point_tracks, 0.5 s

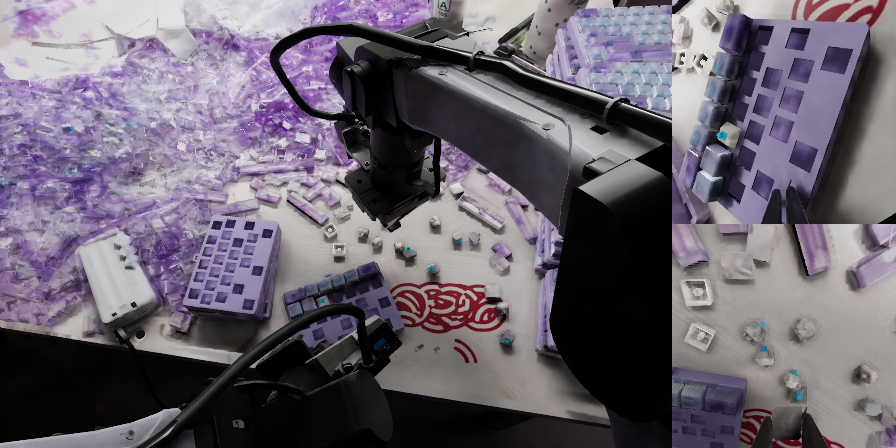R 72 -11 575, 6 48 87, 85 -48 20, 15. L -15 154 543, 21 -22 95, 61 79 4, 2. Camera 571, -7 -50 -86
0: (396.4, 159.7, 0.471)
1: (380.1, 222.4, 0.572)
2: (402.3, 209.6, 0.579)
10: (294.3, 409.2, 0.429)
11: (329.2, 356.0, 0.544)
12: (318.4, 342.4, 0.543)

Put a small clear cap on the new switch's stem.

0: (355.6, 194.9, 0.439)
1: (346.5, 251.6, 0.543)
2: (369.3, 241.5, 0.547)
10: (291.4, 413.7, 0.433)
11: (326.5, 364.5, 0.549)
12: (316.2, 350.5, 0.548)
